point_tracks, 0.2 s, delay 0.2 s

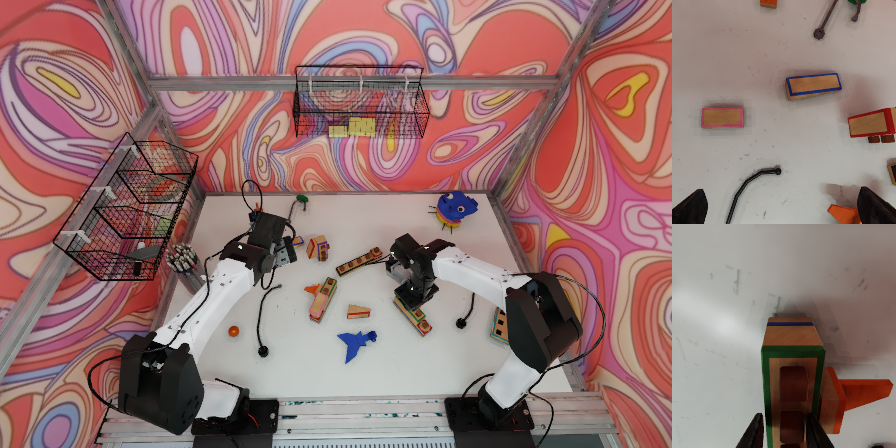R 209 226 884, -2 64 77, 83 -43 37, 27. L -180 83 846, -13 4 99, 95 -28 13, 92. Camera 891, 0 -63 -78
0: (419.8, 283.3, 0.792)
1: (404.1, 308.7, 0.876)
2: (416.5, 300.0, 0.893)
10: (264.8, 257.8, 0.727)
11: (289.4, 248.5, 0.854)
12: (248.7, 260.9, 0.839)

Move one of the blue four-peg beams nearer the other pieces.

0: (420.9, 278.1, 0.768)
1: (397.9, 300.5, 0.856)
2: (411.8, 293.7, 0.874)
10: (269.3, 270.7, 0.718)
11: (295.3, 259.7, 0.841)
12: (256.9, 267.3, 0.835)
